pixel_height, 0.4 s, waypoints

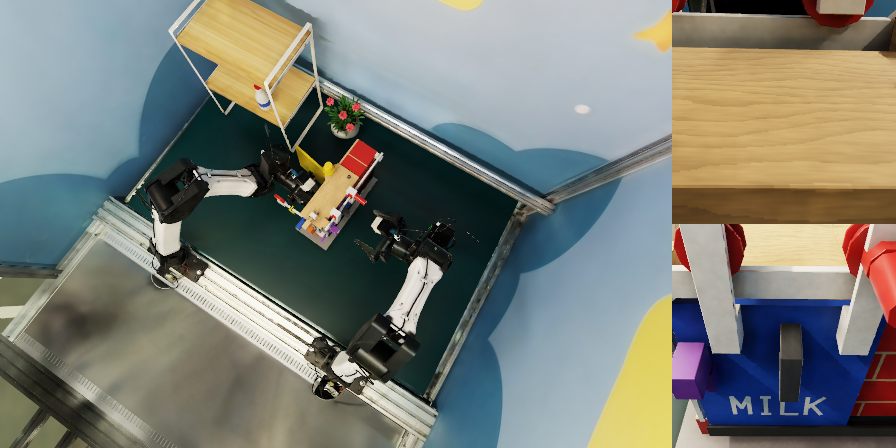R 95 832 167, -76 34 55, 58 -1 81, 91. L -35 872 244, 79 6 -61, -61 -3 -79, 20. Camera 1007, 1 98 21, 100 -1 0

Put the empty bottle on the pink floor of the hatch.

R369228175500500500501 L324203137502497498480
